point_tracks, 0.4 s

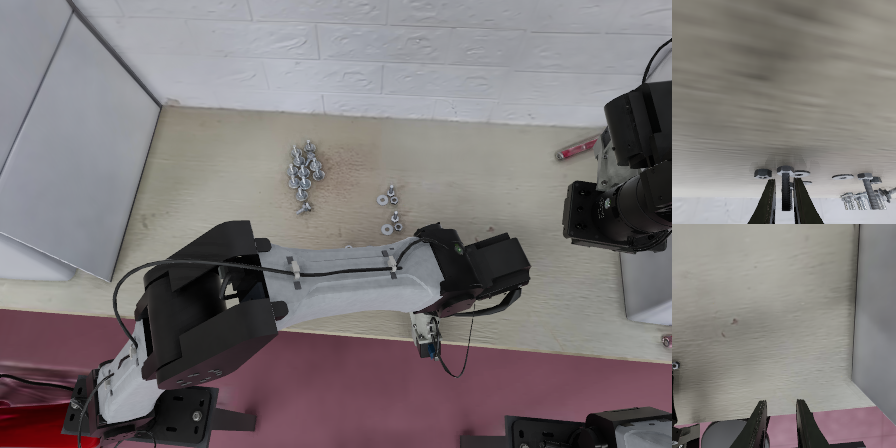R 316 6 592, 9 18 98, 98 16 -12, 23. L 115 66 714, -3 -6 100, -99 13 -2, 15. Camera 703, -4 -41 -91
0: (634.3, 209.1, 0.474)
1: (566.3, 226.1, 0.595)
2: (601.5, 231.7, 0.589)
10: (428.6, 281.2, 0.595)
11: (399.6, 268.3, 0.714)
12: (421.7, 265.3, 0.715)

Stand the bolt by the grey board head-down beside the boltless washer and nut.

0: (634.1, 209.1, 0.475)
1: (566.7, 226.3, 0.595)
2: (600.9, 231.7, 0.590)
10: (438.5, 262.4, 0.534)
11: (403.1, 253.8, 0.654)
12: (437.0, 247.8, 0.653)
